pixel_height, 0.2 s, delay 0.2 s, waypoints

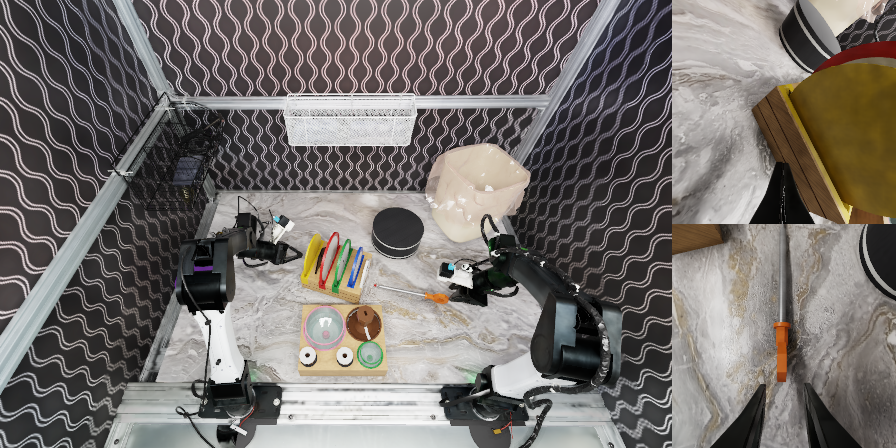R 331 801 394, -46 87 14, 26 -2 96, 32. L -129 809 533, 85 50 17, 49 -61 -62, 0. Camera 870, -1 77 63, 100 1 0

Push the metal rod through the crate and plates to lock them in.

R447297046498501500501 L298255061500501500500
